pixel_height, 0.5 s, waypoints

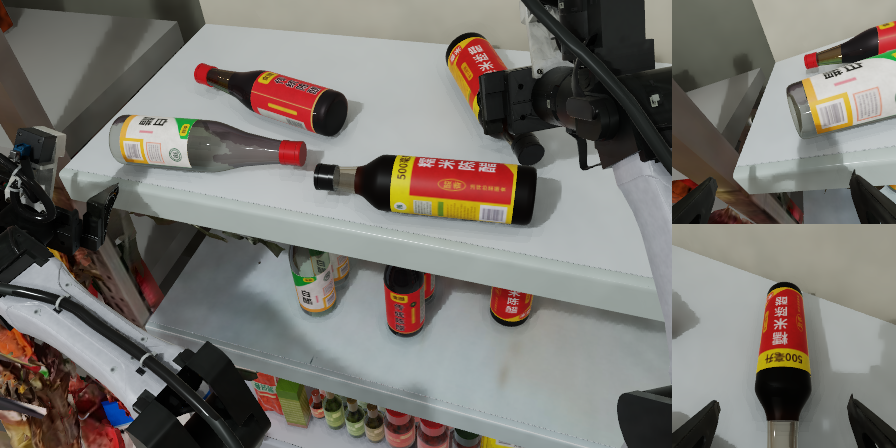R 172 413 600, -15 48 86, 99 0 17, 92. L -374 463 568, 22 17 96, 91 32 -26, 92. Camera 867, -8 71 70, 99 11 0

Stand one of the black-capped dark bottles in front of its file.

R501104401480502496500 L109157434514516509500
